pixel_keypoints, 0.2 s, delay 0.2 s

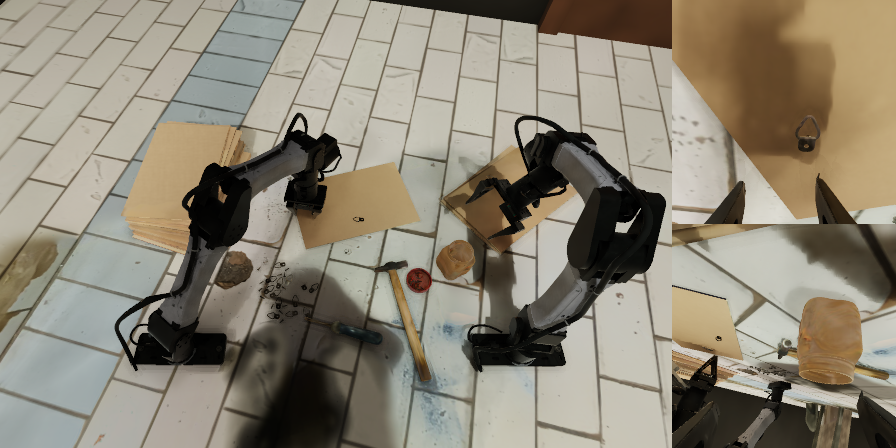R 344 -13 921, -58 51 63, 45 85 -28, 91. L -82 -29 1055, -6 56 83, 99 14 -3, 46. Camera 932, 0 -50 -86

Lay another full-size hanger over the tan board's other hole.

R690449500631460501659524499 L450449422474495431436488435
